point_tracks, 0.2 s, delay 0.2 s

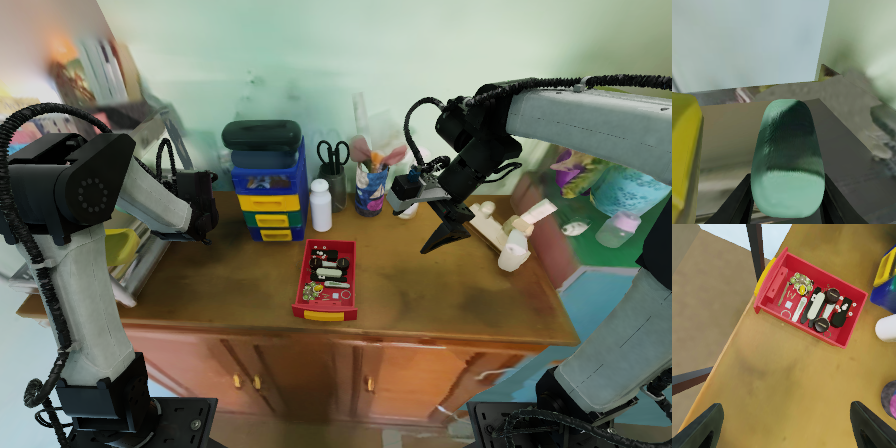R 136 8 526, -52 68 51, -39 -72 57, 89. L -445 -34 699, -92 -11 38, 34 -71 61, 46. Camera 564, -1 -70 -72
0: (462.1, 177.1, 0.465)
1: (429.6, 252.2, 0.495)
2: (396.8, 207.4, 0.557)
10: (184.5, 214.8, 0.652)
11: (158.0, 200.5, 0.719)
12: (137.7, 219.6, 0.679)

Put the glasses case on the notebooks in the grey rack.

0: (462.1, 177.0, 0.465)
1: (429.8, 252.5, 0.494)
2: (396.6, 207.1, 0.557)
10: (184.2, 218.0, 0.655)
11: (148.7, 212.3, 0.703)
12: (142.3, 218.1, 0.689)
